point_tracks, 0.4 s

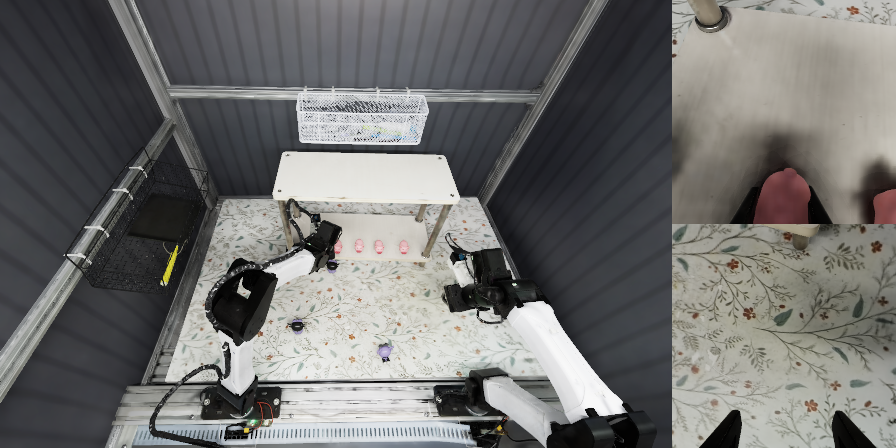R 331 200 800, -11 26 96, 97 -16 15, 58. L -63 76 983, -9 -8 99, 99 -8 8, 29. Camera 885, 1 -64 -77
0: (479.9, 295.0, 0.685)
1: (441.7, 298.6, 0.794)
2: (467.2, 293.0, 0.806)
10: (318.6, 252.4, 0.864)
11: (324.8, 245.4, 0.985)
12: (310.6, 246.7, 0.981)

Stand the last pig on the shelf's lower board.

0: (479.9, 294.9, 0.685)
1: (441.6, 298.6, 0.794)
2: (467.3, 293.0, 0.806)
10: (318.2, 251.5, 0.864)
11: (323.7, 244.4, 0.985)
12: (310.5, 245.7, 0.981)
